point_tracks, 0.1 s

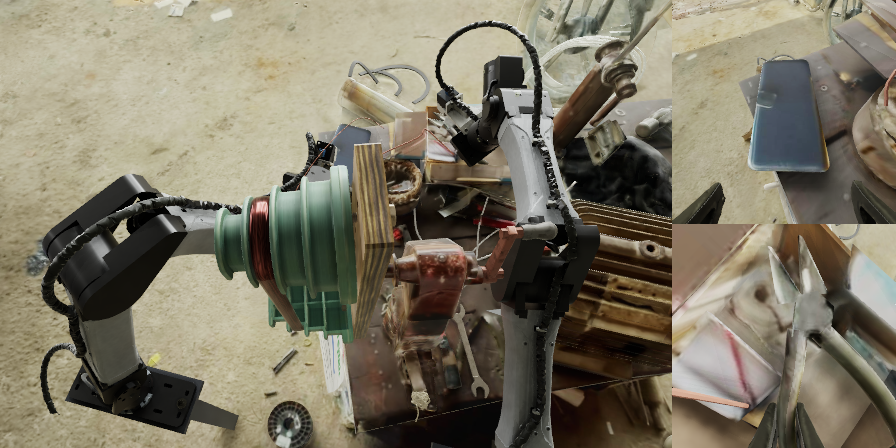R 264 -153 890, -4 7 100, 79 -60 7, 15. L -19 -75 862, 26 -45 86, 95 29 -14, 93. Camera 790, 0 -46 -89
0: (489.4, 131.8, 0.770)
1: (460.0, 153.2, 0.889)
2: (473.4, 142.9, 0.891)
10: (307.0, 211.8, 0.759)
11: (353.8, 194.1, 0.854)
12: (299.5, 177.9, 0.870)

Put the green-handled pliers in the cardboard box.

0: (492.7, 132.3, 0.773)
1: (466.1, 151.0, 0.892)
2: (473.8, 145.2, 0.893)
10: (306.9, 211.8, 0.759)
11: (354.0, 194.2, 0.854)
12: (299.4, 177.9, 0.870)
